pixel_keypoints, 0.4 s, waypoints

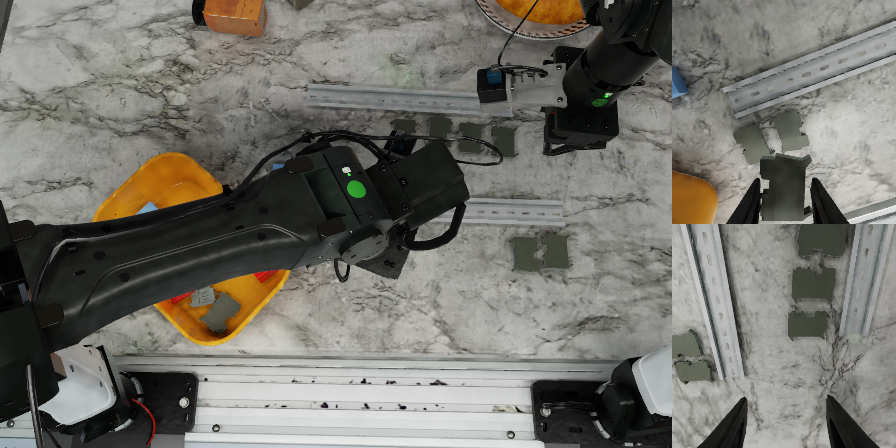R 260 -116 667, -6 29 96, 9 -95 29, 54. L 39 19 657, 13 11 99, 92 36 -16, 35. Camera 712, -5 -30 -95

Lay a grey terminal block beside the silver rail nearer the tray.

R763276500714398500713316500 L570522538583520537548514529
